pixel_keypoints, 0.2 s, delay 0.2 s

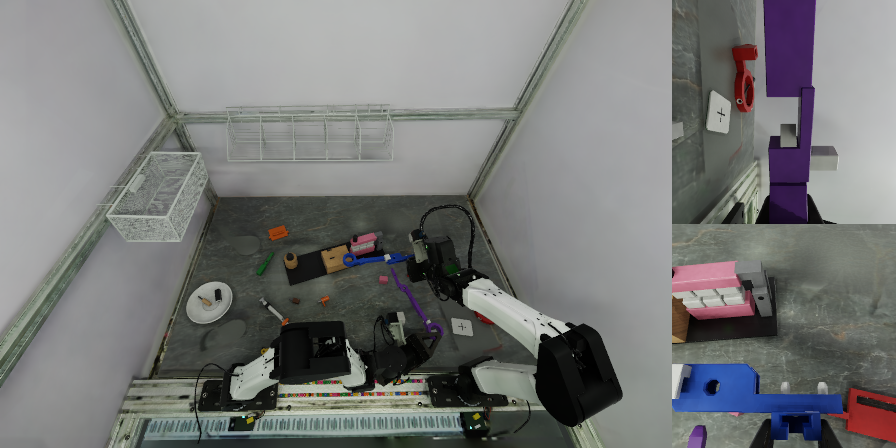R 244 120 865, -20 -8 98, 96 -20 18, 26. L 271 312 743, 87 -33 37, 8 -64 -76, 16. Camera 871, 1 -64 -77

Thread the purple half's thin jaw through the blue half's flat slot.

R596570500571558501580555499 L567701489603662490601667474
